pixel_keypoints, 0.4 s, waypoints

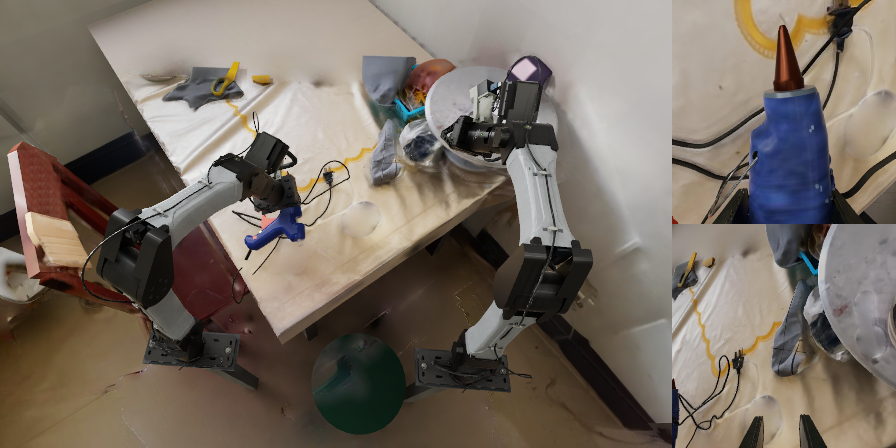R 253 -196 892, -42 -23 88, 88 16 46, 24. L -114 -53 979, 31 19 93, 94 -23 -26, 48. Camera 956, 0 -46 -89

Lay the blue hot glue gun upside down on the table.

R606413512551393464561408487 L410457483461453439456460440
